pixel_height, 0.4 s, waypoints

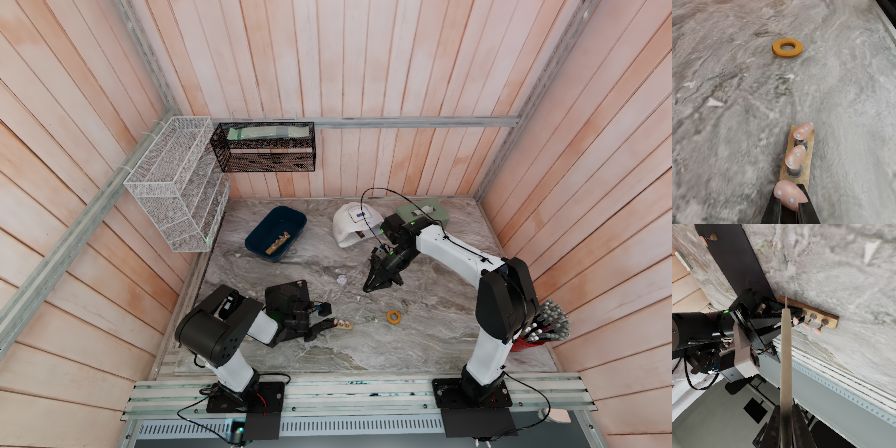R 88 716 357, -65 67 -36, 76 62 -21, 7. L -11 849 304, 89 45 11, 13 0 -99, 10. Camera 871, 0 77 64, 100 0 0

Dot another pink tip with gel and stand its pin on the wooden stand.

R367288155500500500493 L333323021499499500519
